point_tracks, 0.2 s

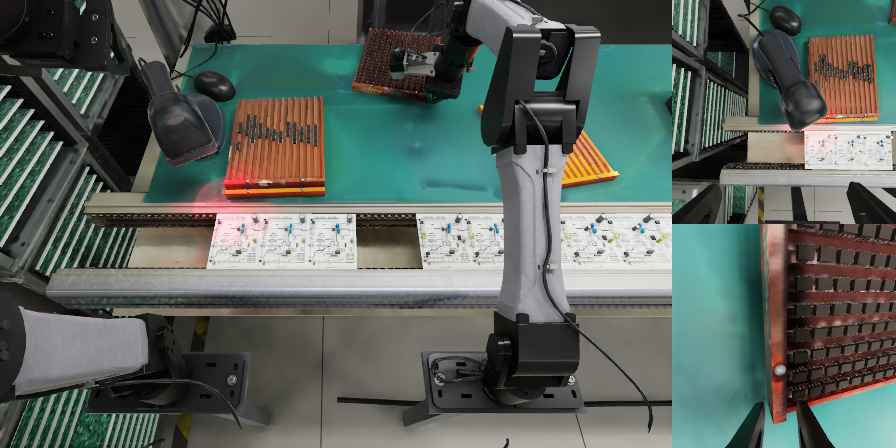R 212 -284 810, -6 20 98, 21 -96 21, 25. L -276 -170 393, -1 4 100, 100 0 1, 92. Camera 569, 0 -52 -85
0: (453.6, 58.9, 0.693)
1: (431.5, 102.9, 0.806)
2: (434.7, 84.6, 0.815)
10: (-37.1, -13.1, 0.273)
11: (128.8, 63.3, 0.394)
12: (22.4, 63.3, 0.393)

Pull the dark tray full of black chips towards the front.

0: (453.9, 59.8, 0.694)
1: (431.8, 104.2, 0.806)
2: (435.0, 85.7, 0.816)
10: (-37.2, -13.2, 0.273)
11: (128.8, 63.2, 0.394)
12: (22.4, 63.2, 0.393)
